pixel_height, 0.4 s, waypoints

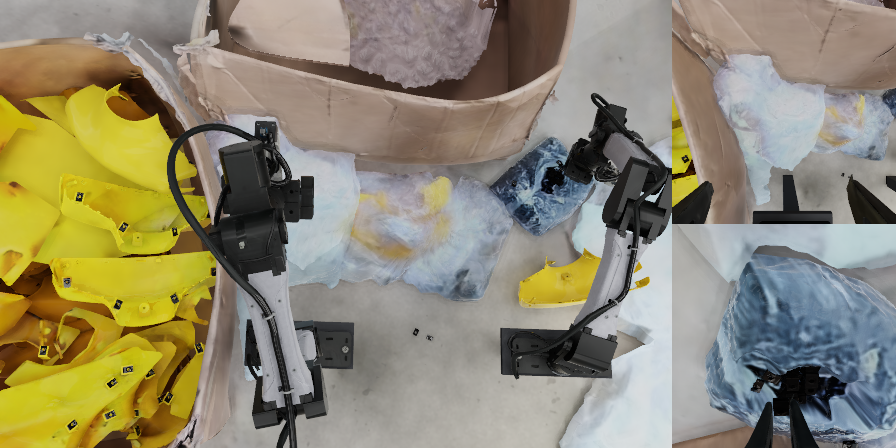R 597 1408 382, -1 100 1, -42 1 -91, 11. L -103 886 213, 3 88 48, 100 -1 -3, 92. Camera 1504, 0 99 17, 100 0 0

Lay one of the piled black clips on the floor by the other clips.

R579166162497499500495 L273186617
